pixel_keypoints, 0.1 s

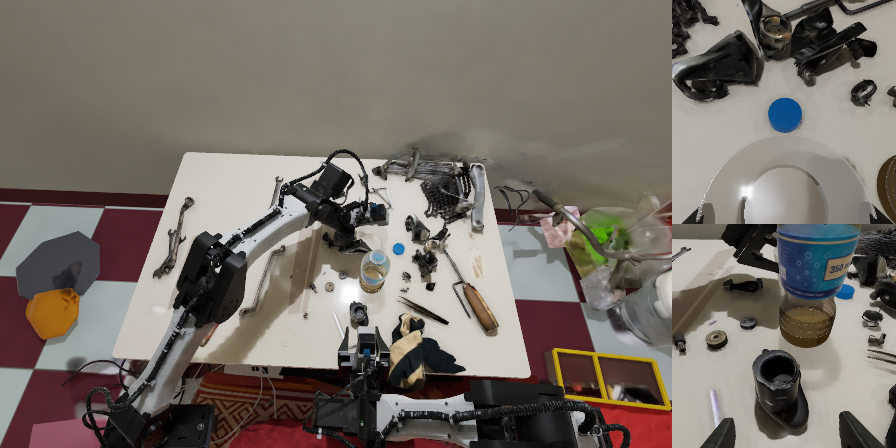R 57 239 756, 1 -70 71, 100 0 -1, 60. L 85 32 863, 74 41 53, -13 86 -49, 78. Camera 823, 1 -49 -87

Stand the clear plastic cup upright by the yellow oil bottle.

R528746500509661500543662500 L499493512532550507537503504
